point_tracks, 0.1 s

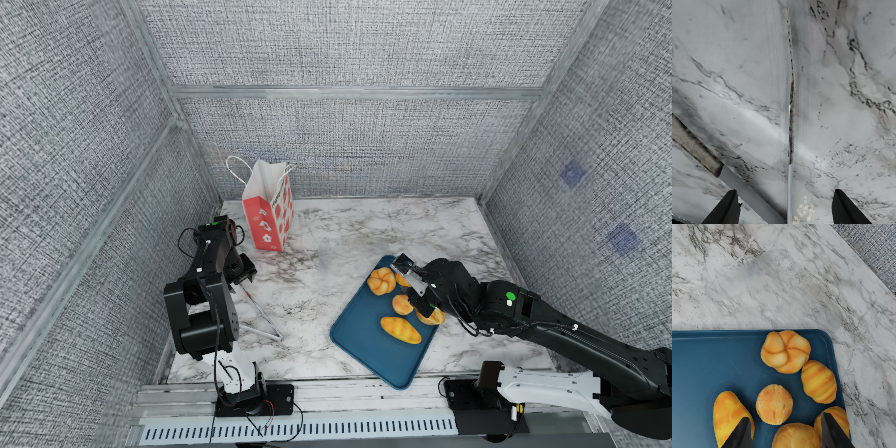R 182 146 696, -36 -5 93, 65 -73 21, 39. L -290 186 855, 0 67 74, 73 -51 46, 55. Camera 881, 1 -64 -77
0: (443.6, 296.5, 0.584)
1: (401.8, 291.7, 0.690)
2: (416.0, 273.3, 0.703)
10: (230.6, 262.4, 0.766)
11: (252.1, 277.3, 0.873)
12: (230.4, 292.2, 0.838)

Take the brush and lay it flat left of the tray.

0: (443.6, 296.5, 0.584)
1: (401.7, 291.8, 0.690)
2: (416.0, 273.3, 0.703)
10: (229.3, 261.5, 0.759)
11: (251.2, 275.8, 0.867)
12: (229.4, 291.1, 0.833)
